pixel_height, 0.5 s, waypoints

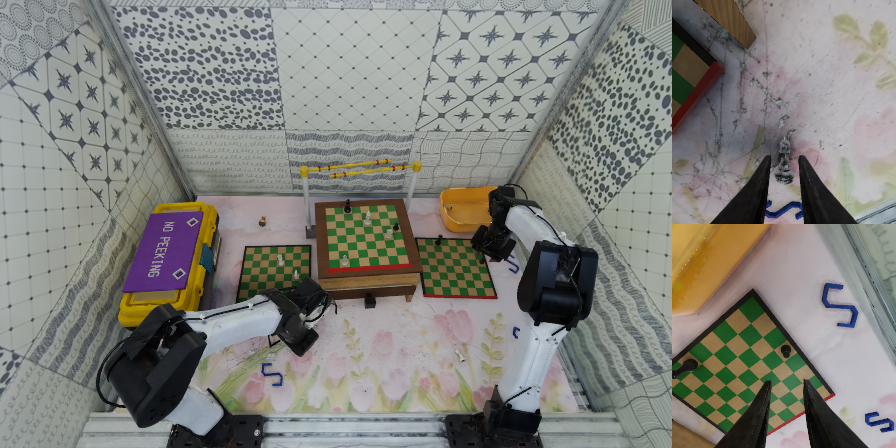R 449 809 540, 14 98 13, 78 -3 -62, 31. L -83 848 303, 10 99 12, 73 1 -68, 27. Camera 879, 1 78 63, 100 -1 0

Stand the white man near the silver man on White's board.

R472307081456433511499 L277325192523490486501
